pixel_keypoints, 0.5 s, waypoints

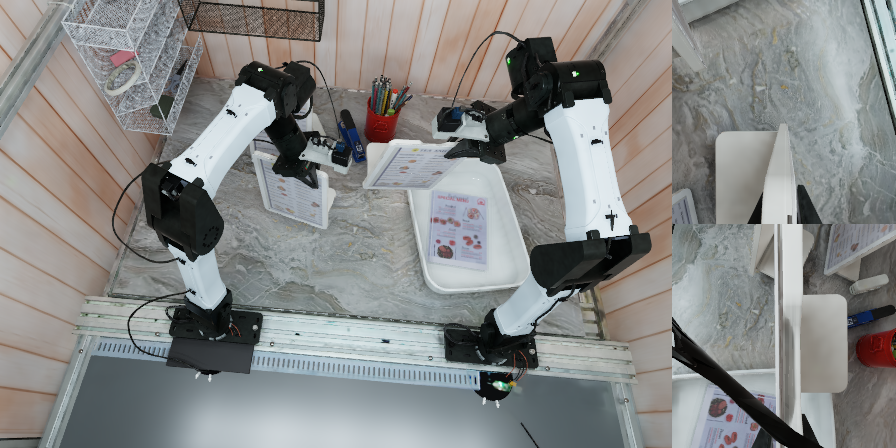R 215 -138 752, -58 23 78, -3 -97 26, 15. L -46 -89 828, 37 58 72, -36 81 -46, 15. Camera 921, 2 -46 -89

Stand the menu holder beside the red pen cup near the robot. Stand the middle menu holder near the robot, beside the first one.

R633373516583429509582416509 L420393490450460493452449487
